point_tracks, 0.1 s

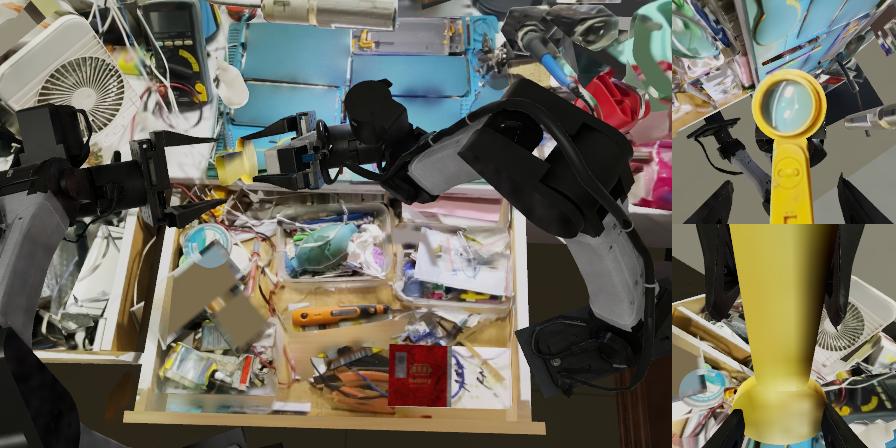R -111 -89 833, -98 11 15, -14 -97 -22, 50. L -157 -66 776, 88 -20 43, -12 -97 -21, 72. Camera 863, -9 -30 -95
0: (340.9, 146.7, 0.815)
1: (258.3, 183.6, 0.841)
2: (249.5, 132.3, 0.825)
10: (113.8, 188.6, 0.725)
11: (205.9, 135.3, 0.767)
12: (217.9, 207.1, 0.786)

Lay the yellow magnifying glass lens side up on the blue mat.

0: (340.9, 146.6, 0.815)
1: (255.7, 168.2, 0.836)
2: (252.2, 148.0, 0.830)
10: (136.0, 192.0, 0.743)
11: (224.6, 142.5, 0.792)
12: (235.7, 212.6, 0.803)
